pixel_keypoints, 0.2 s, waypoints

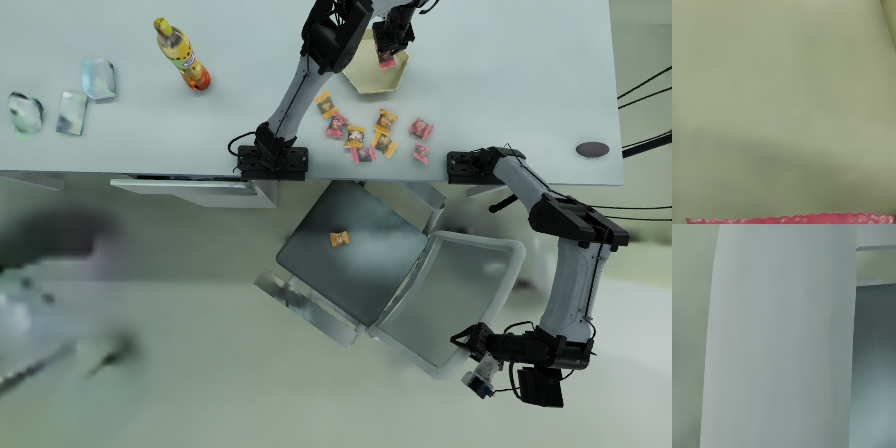R 317 309 748, -54 26 80, -68 -69 -24, 35. L 143 -496 846, -10 9 99, 97 -23 12, 29. Camera 850, 8 -8 -99

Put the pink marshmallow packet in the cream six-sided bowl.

R669684500624682495620675506 L560202514555248511542251513
